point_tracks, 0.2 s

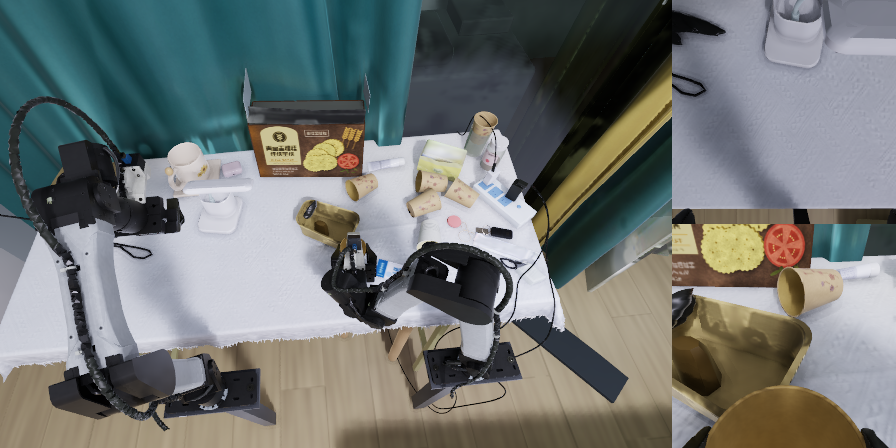R 45 64 945, 0 -68 74, 100 -2 -3, 70. L -354 -5 715, -1 8 100, 99 -10 2, 93. Camera 914, -2 -53 -84
0: (354.8, 285.3, 0.856)
1: (336.0, 248.8, 0.946)
2: (370.4, 248.1, 0.944)
10: (121.2, 214.9, 0.595)
11: (185.1, 218.4, 0.716)
12: (127.4, 224.2, 0.714)

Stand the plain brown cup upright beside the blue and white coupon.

0: (354.7, 285.1, 0.856)
1: (332.5, 248.8, 0.946)
2: (373.8, 247.9, 0.943)
10: (121.2, 214.9, 0.595)
11: (185.1, 218.4, 0.716)
12: (127.4, 224.1, 0.714)
